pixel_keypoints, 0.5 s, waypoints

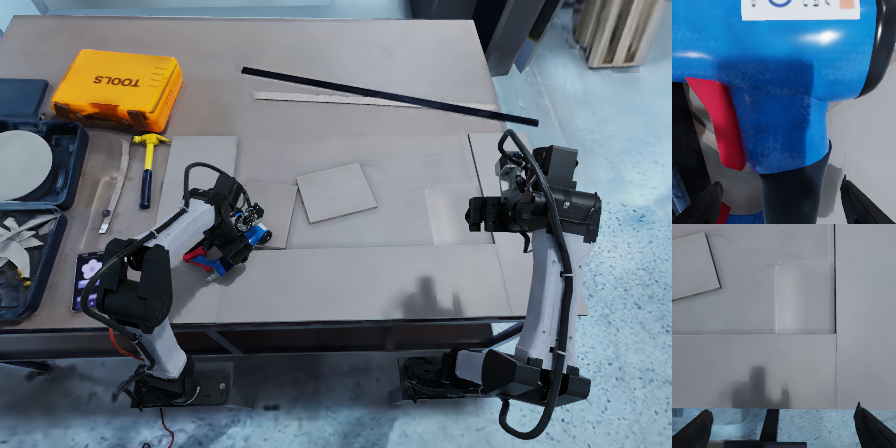R 316 -16 776, -4 0 100, 100 -1 4, 92. L -272 67 1018, -1 44 90, 74 60 -29, 79. Camera 985, 1 -47 -89

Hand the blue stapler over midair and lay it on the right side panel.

L386519517405558519390539508
